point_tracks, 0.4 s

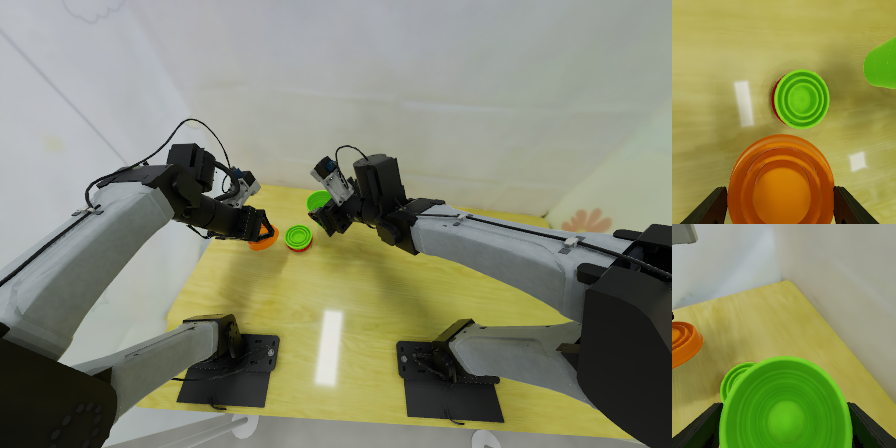R -29 -47 541, -68 -14 72, 60 -68 43, 80. L -182 18 531, 37 27 89, 92 2 -39, 69. Camera 575, -3 -57 -82
0: (362.0, 208.9, 0.454)
1: (310.1, 218.1, 0.520)
2: (336.3, 191.2, 0.563)
10: (214.6, 216.0, 0.425)
11: (273.6, 232.4, 0.514)
12: (243.5, 231.0, 0.548)

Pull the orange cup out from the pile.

0: (335.0, 216.8, 0.461)
1: (288.1, 224.9, 0.528)
2: (314.9, 199.8, 0.571)
10: (179.7, 213.9, 0.397)
11: (252.2, 229.8, 0.471)
12: (228.1, 231.9, 0.516)
